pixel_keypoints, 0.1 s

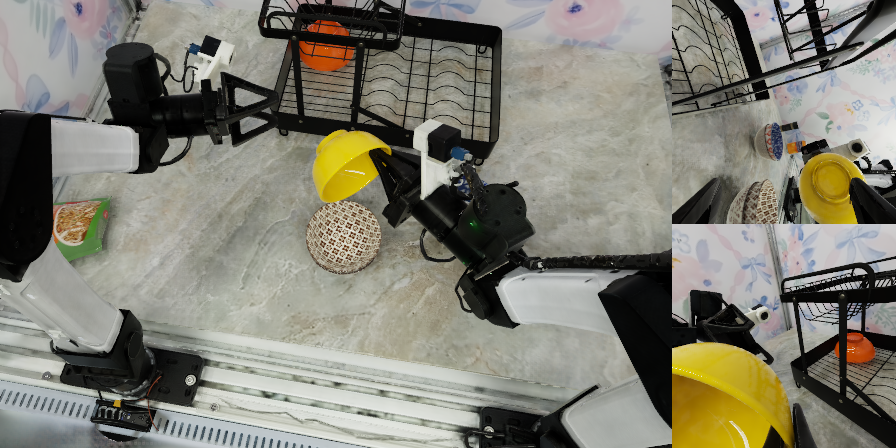R 60 -95 624, -67 -69 28, 73 -53 44, 6. L -101 -169 676, 98 -11 15, 14 -12 -98, 91. Camera 718, 0 -42 -91

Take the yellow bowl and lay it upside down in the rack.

R607486500538402502548391498 L356358475438317461443374469
